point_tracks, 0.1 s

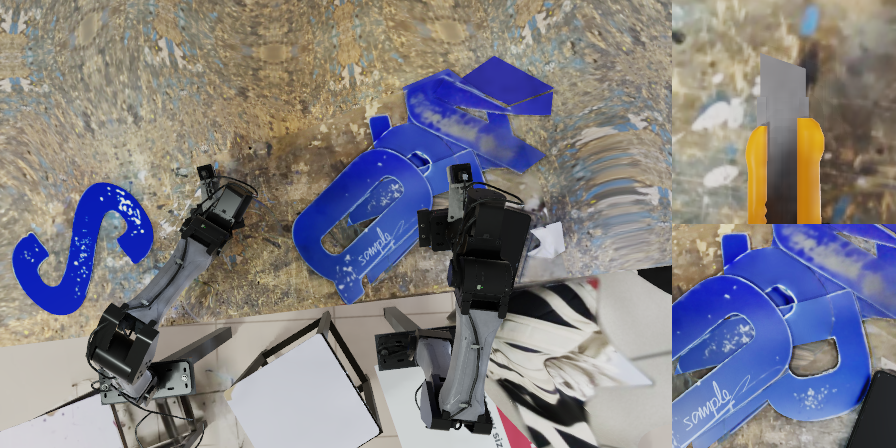R 205 -24 1102, -3 -42 91, 99 -11 -1, 92. L -261 -38 1382, -17 -31 94, 96 -24 10, 27. Camera 1422, -1 -6 -100
0: (467.3, 240.4, 0.993)
1: (420.5, 213.5, 1.102)
2: (483.7, 206.8, 1.101)
10: (218.1, 223.5, 1.270)
11: (228.9, 204.4, 1.384)
12: (207.9, 209.6, 1.380)

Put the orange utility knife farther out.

0: (467.3, 240.5, 0.993)
1: (420.5, 213.5, 1.102)
2: (483.7, 206.8, 1.101)
10: (211.5, 200.8, 1.261)
11: (230.4, 182.7, 1.372)
12: (215.7, 181.4, 1.372)
